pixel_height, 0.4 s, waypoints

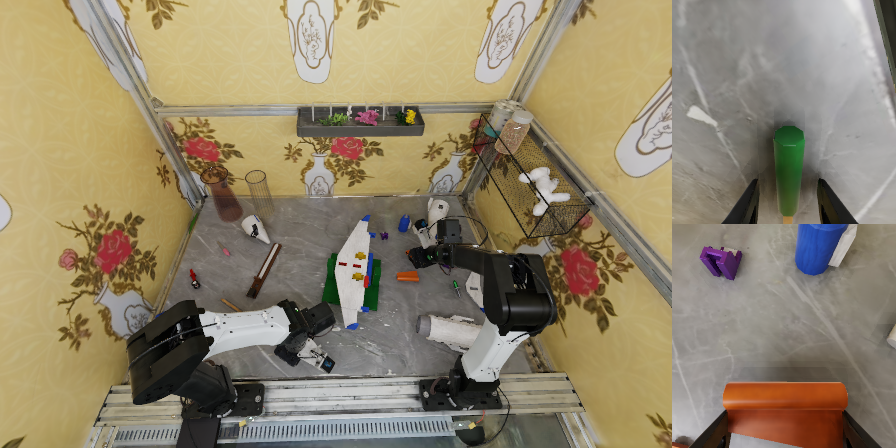R 290 804 534, -21 82 54, 93 0 36, 70. L -117 830 228, -9 99 7, -52 1 -86, 39. Camera 849, 0 77 64, 100 0 0

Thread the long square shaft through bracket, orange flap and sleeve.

R419254044500500500497 L295348015499499501461
